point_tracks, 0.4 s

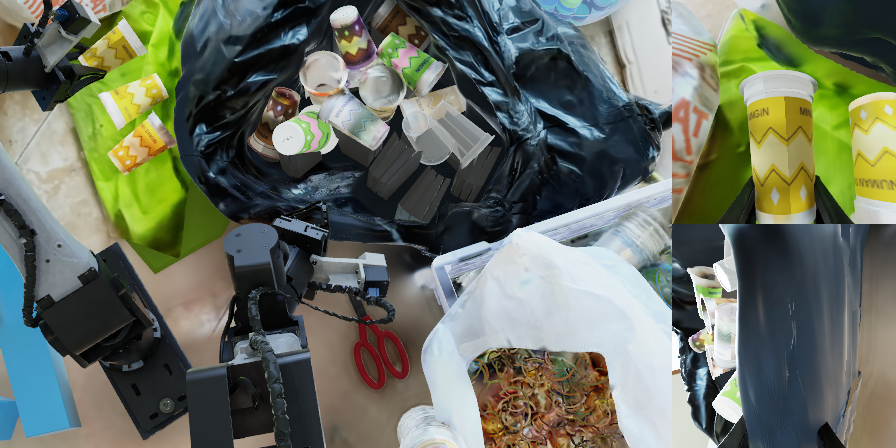R -23 -5 979, 32 -59 74, -13 75 65, 34. L -341 -223 1086, 59 -23 77, 54 82 -17, 37. Camera 1049, 0 -24 -97
0: (282.4, 281.8, 0.890)
1: (320.1, 203.2, 0.961)
2: (315.3, 235.5, 0.996)
10: (11.9, 69.6, 0.993)
11: (100.7, 79.6, 1.081)
12: (80.7, 47.2, 1.091)

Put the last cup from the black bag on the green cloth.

0: (282.6, 281.7, 0.890)
1: (320.0, 204.0, 0.962)
2: (315.4, 234.5, 0.995)
10: (16.4, 71.9, 1.001)
11: (106.7, 79.4, 1.084)
12: (87.1, 48.4, 1.096)
